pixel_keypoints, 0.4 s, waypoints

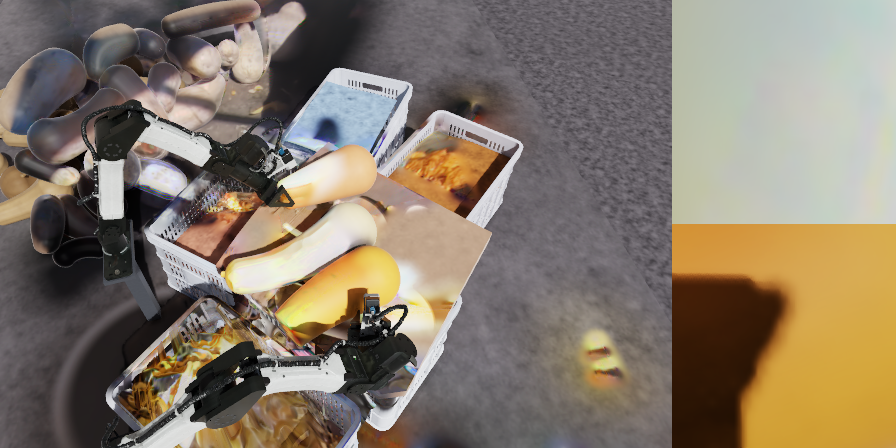R 76 211 1157, 0 -53 84, 100 -1 -1, 42. L -147 -83 1433, 68 39 62, 40 51 -76, 91. Camera 1098, 0 -64 -77

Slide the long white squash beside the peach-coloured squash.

R536693500519635500546635500 L404437473440473494431453469
